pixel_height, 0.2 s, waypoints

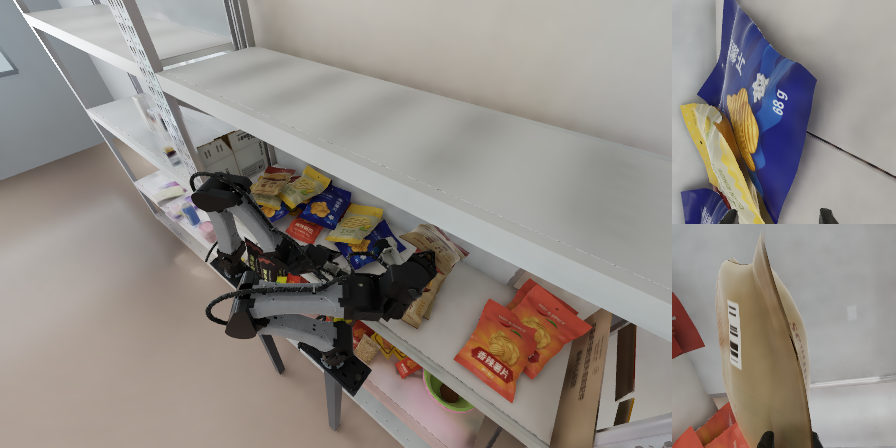R 225 543 415, 61 13 78, 25 -97 -4, 16. L 3 792 593, 69 50 52, -28 85 -44, 40. Camera 846, 0 72 69, 100 0 0

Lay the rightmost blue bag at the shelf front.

R429256303500500500499 L343259041514503492499
